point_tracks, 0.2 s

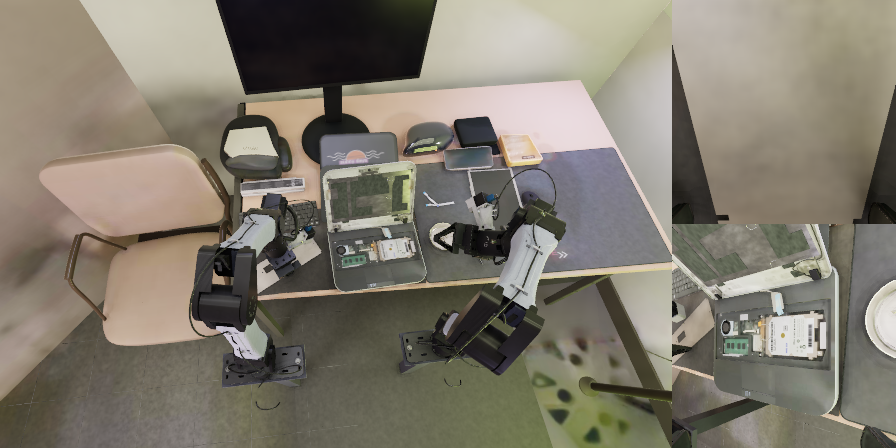R 277 42 861, -59 0 81, 79 17 58, 92. L -157 105 1019, 2 46 89, 56 73 -39, 92. Camera 968, -2 -46 -89
0: (497.7, 243.5, 0.764)
1: (435.7, 237.7, 0.828)
2: (463.8, 244.5, 0.893)
10: (274.0, 243.5, 0.912)
11: (291.3, 275.9, 0.997)
12: (272.0, 245.8, 1.041)

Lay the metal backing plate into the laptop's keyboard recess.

0: (497.7, 243.4, 0.764)
1: (435.7, 237.7, 0.828)
2: (463.8, 244.4, 0.893)
10: (274.5, 244.7, 0.923)
11: (291.5, 278.2, 1.003)
12: (272.2, 248.8, 1.051)
